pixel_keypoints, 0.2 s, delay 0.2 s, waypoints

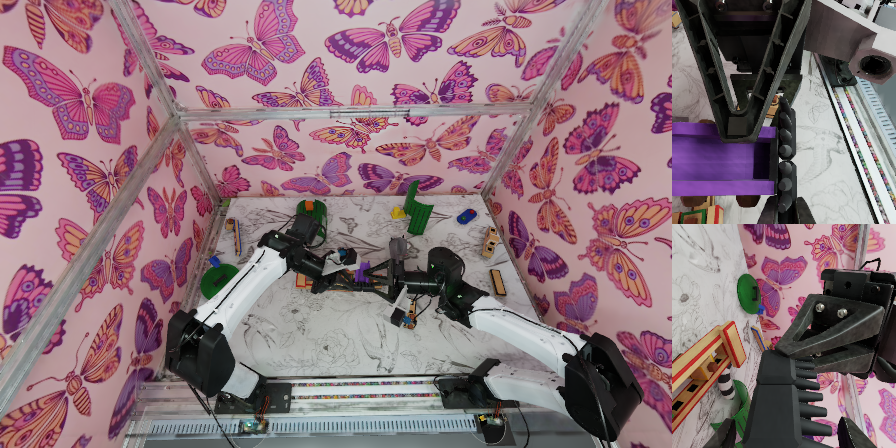R 87 146 722, -97 0 24, -17 -70 -70, 58. L 35 158 718, 82 48 31, -17 72 -68, 11. Camera 888, -1 -62 -78

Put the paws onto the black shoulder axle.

R581587501533590481533579522 L474561498512596506514586496
